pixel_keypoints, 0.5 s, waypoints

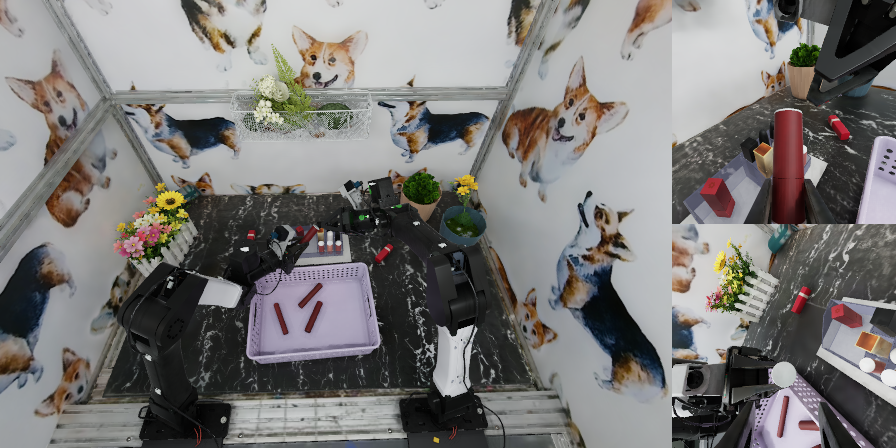R -19 6 897, -89 16 43, 45 17 88, 44. L -97 53 919, 75 -43 50, 65 62 -45, 22. Camera 889, 0 -64 -77

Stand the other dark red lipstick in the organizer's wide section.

R521497518476503513489509520 L431557499470532502463522497
